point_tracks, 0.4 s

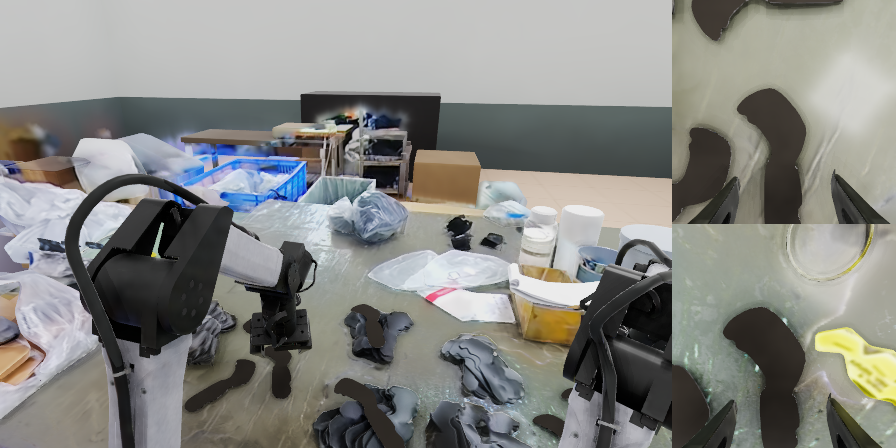R 462 293 659, -2 84 54, 100 -3 8, 61. L -106 245 766, -6 71 70, 99 -5 14, 65. Camera 560, 0 -93 -37
0: (644.5, 351.4, 0.594)
1: (589.4, 400.7, 0.656)
2: (635.0, 397.6, 0.663)
10: (278.9, 316.9, 0.682)
11: (303.1, 348.2, 0.772)
12: (259.3, 352.4, 0.760)

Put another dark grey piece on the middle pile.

0: (644.0, 352.5, 0.593)
1: (588.6, 401.9, 0.655)
2: (634.9, 398.7, 0.662)
10: (279.0, 316.8, 0.682)
11: (303.2, 348.1, 0.772)
12: (259.2, 352.3, 0.760)
